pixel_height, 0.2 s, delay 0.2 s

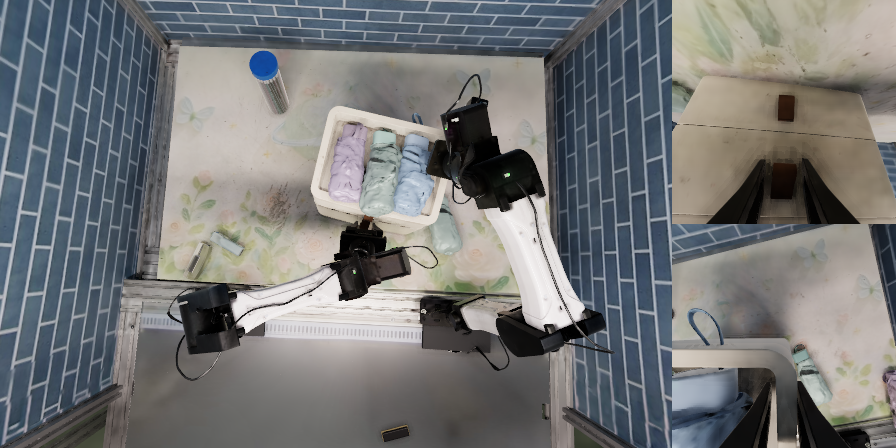R 228 666 216, 7 90 43, 97 4 -24, 24. L 66 802 84, 13 76 63, -99 6 13, 36. Camera 926, -1 99 11, 100 1 0

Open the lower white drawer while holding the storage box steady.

R447157260500500500487 L364227127501499501487
